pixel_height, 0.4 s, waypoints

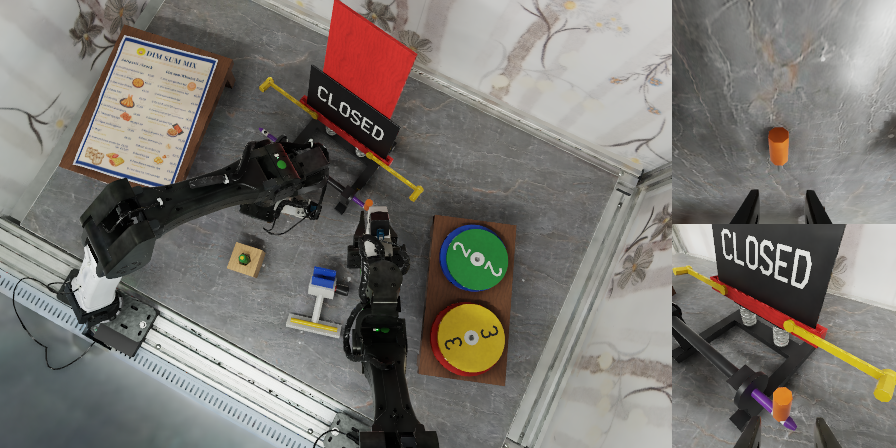R 63 896 172, -3 37 93, 100 0 3, 33. L -164 968 229, -29 95 9, -29 0 -96, 29. Camera 1022, -1 98 18, 100 1 0

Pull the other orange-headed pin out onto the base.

R371214134505499499499 L258198054500500499501
